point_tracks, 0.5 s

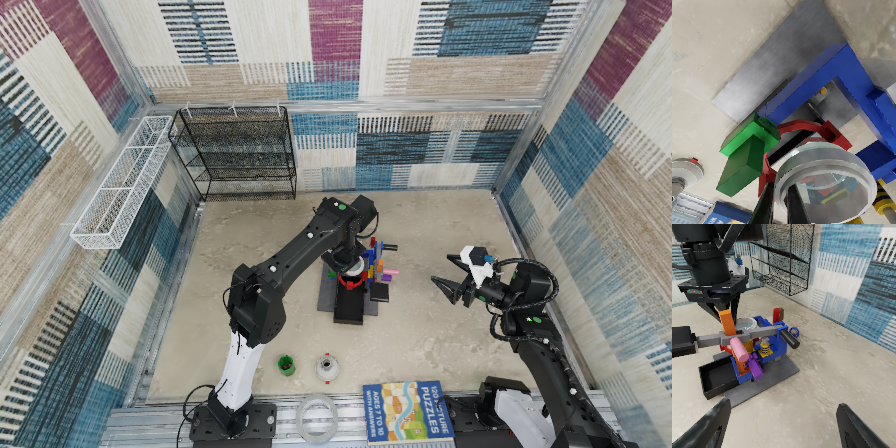R 263 110 786, -74 -36 56, 65 -60 46, 73. L 24 121 872, 6 56 83, 76 -56 33, 8. Camera 915, -2 -62 -79
0: (494.0, 292.7, 0.718)
1: (434.2, 282.0, 0.764)
2: (453.1, 256.5, 0.808)
10: (343.2, 246.4, 0.773)
11: (348.8, 265.6, 0.876)
12: (340.8, 272.0, 0.867)

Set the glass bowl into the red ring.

0: (494.0, 292.8, 0.718)
1: (434.2, 282.0, 0.765)
2: (453.1, 256.6, 0.808)
10: (342.1, 250.6, 0.771)
11: (346.7, 271.8, 0.871)
12: (341.0, 276.1, 0.864)
